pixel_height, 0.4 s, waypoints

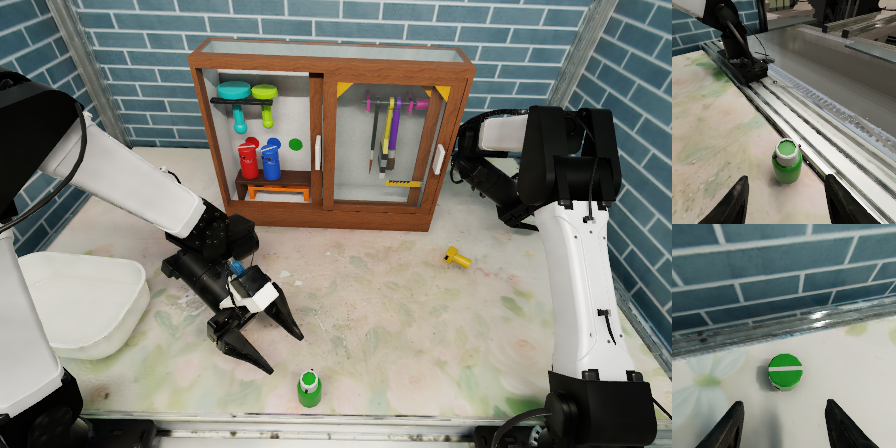R 441 467 542, 84 50 -19, -22 0 -98, 57. L -61 442 228, 75 33 -57, -61 0 -79, 57. Camera 522, 2 68 74, 100 -3 0

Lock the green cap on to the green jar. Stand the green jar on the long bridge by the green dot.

R544224041500498501501 L285354073500500500501
